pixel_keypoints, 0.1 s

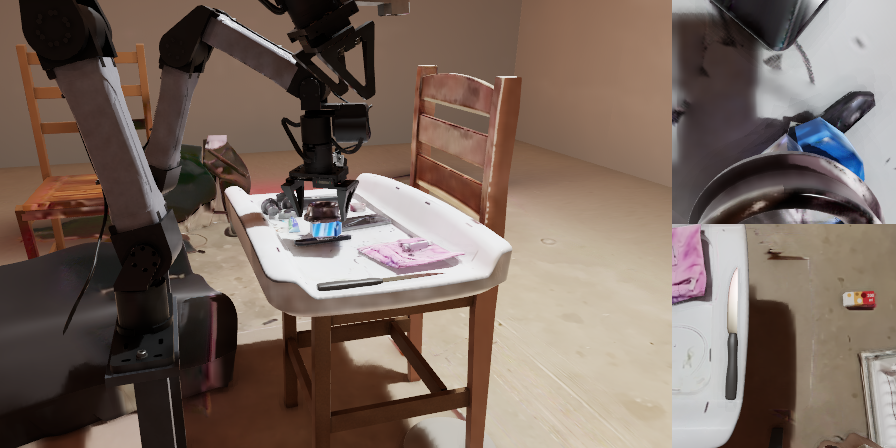R 20 -170 660, 47 80 38, 29 27 -92, 92. L -28 -24 1079, 5 93 36, 93 9 -36, 91. Camera 345, -1 -96 -28

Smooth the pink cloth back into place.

R469154500 L482381495513473494459466497
